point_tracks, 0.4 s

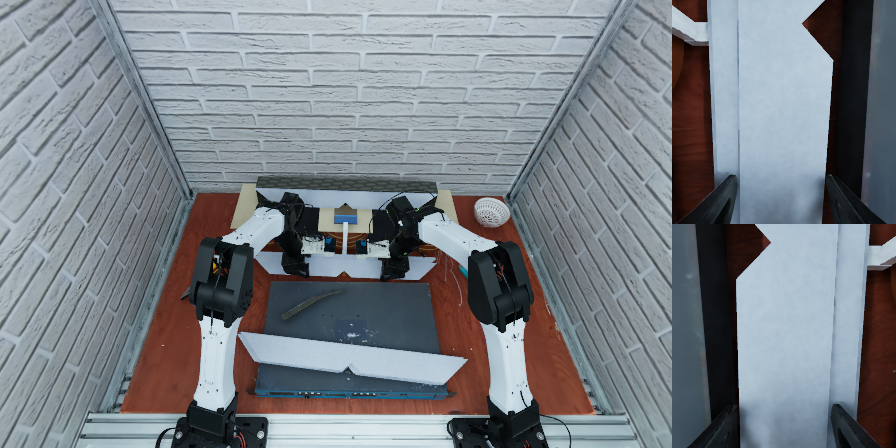R 135 125 986, -34 58 75, 3 -79 62, 67. L -85 117 988, 31 60 74, -2 78 -62, 66. Camera 890, 1 -63 -78
0: (403.0, 245.5, 0.896)
1: (383.8, 280.9, 0.959)
2: (382.0, 254.9, 1.012)
10: (289.3, 241.2, 0.899)
11: (305.3, 277.7, 0.961)
12: (307.5, 252.0, 1.015)

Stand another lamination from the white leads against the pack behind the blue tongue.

0: (402.9, 245.4, 0.897)
1: (383.8, 279.9, 0.962)
2: (382.1, 255.7, 1.011)
10: (289.4, 241.4, 0.900)
11: (305.4, 276.9, 0.964)
12: (307.5, 253.0, 1.014)
